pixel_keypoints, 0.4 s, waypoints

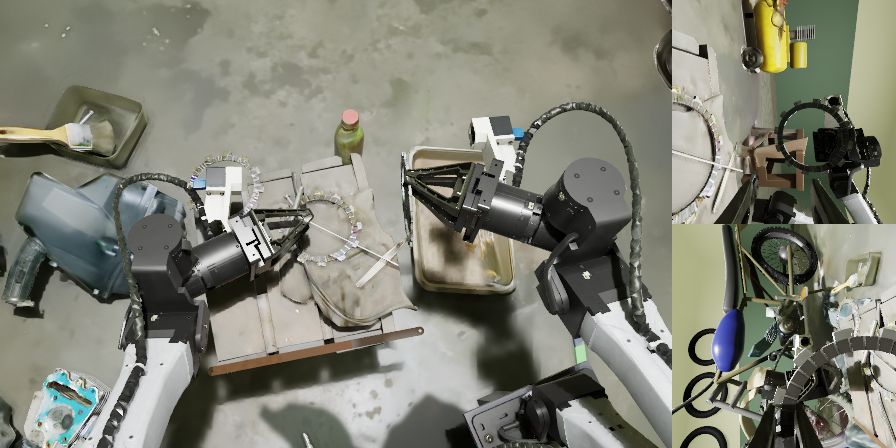R 91 -50 622, -93 -32 20, 6 38 92, 15. L -44 -2 686, 86 -41 28, 17 -29 -94, 41. Camera 1094, 1 -28 -96

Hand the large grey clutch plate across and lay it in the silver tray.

R684499599603447683605462651 L337539450427467520406490509
